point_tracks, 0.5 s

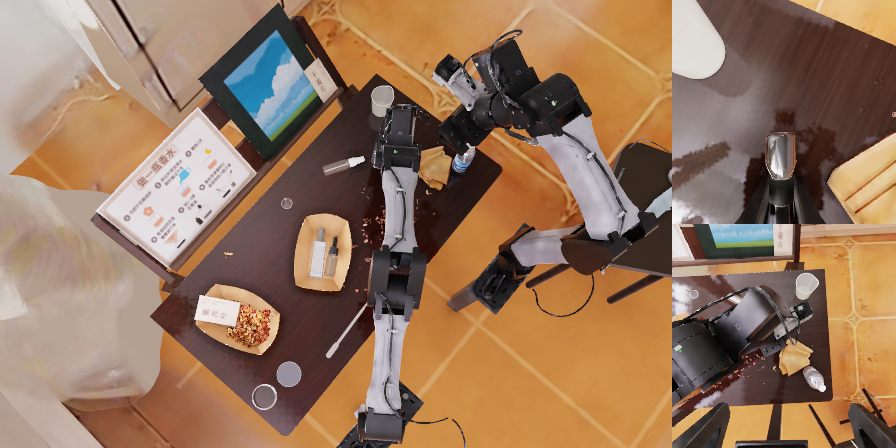R 222 -194 1018, -33 -8 94, 69 -70 19, 92. L 145 -170 1309, 13 -20 97, 96 27 -7, 18. Camera 1230, 0 -27 -96
0: (496.9, 110.5, 0.905)
1: (437.1, 138.5, 1.007)
2: (476.8, 97.9, 1.028)
10: (396.2, 155.9, 1.193)
11: (405.3, 153.8, 1.308)
12: (389.8, 149.7, 1.311)

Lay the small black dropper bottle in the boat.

0: (497.0, 110.5, 0.905)
1: (437.2, 138.5, 1.007)
2: (476.8, 98.0, 1.028)
10: (395.8, 156.1, 1.194)
11: (401.3, 152.9, 1.309)
12: (393.1, 150.7, 1.311)
